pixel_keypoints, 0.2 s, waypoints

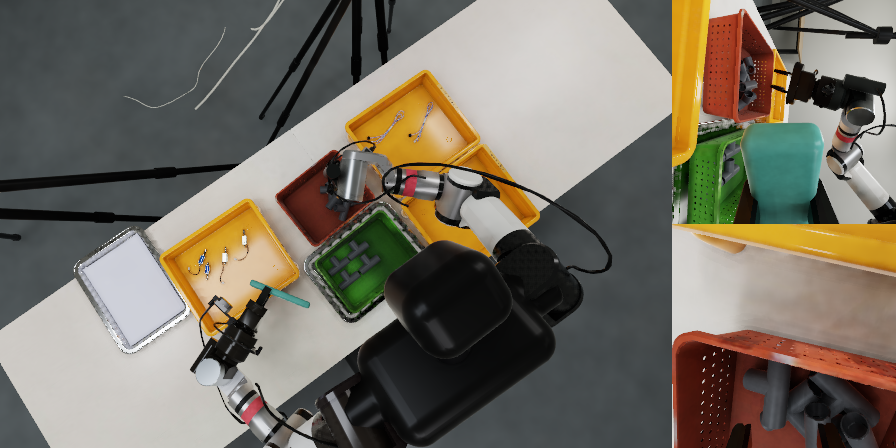R 22 -147 1192, -8 -9 99, 75 65 12, 36. L -193 187 1059, 34 -90 27, 7 -27 -96, 28. Camera 1271, 0 -11 -99

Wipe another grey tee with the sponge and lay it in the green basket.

R509425514498414512513438513 L414664500431601513431601488
